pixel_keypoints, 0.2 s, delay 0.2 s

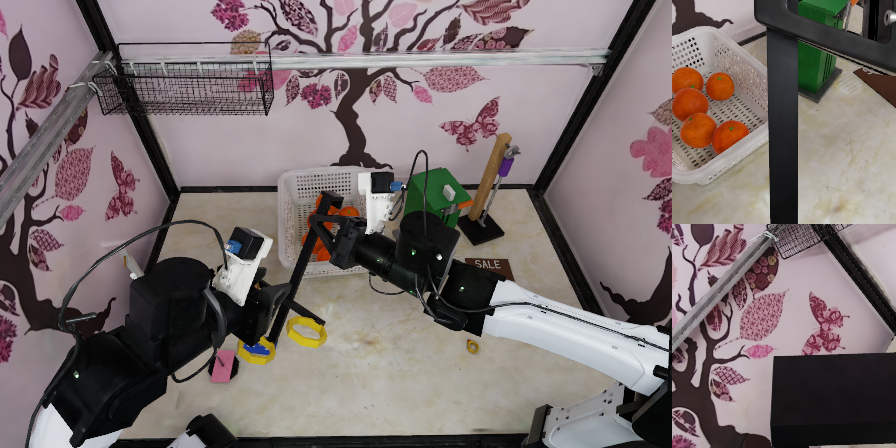R -27 -4 617, -81 -44 40, 46 -5 89, 8. L -96 86 575, 52 -28 81, 82 44 -37, 45. Camera 873, -1 -65 -76

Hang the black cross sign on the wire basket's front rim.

R547549500480496506486496494 L393626556469588540435556544
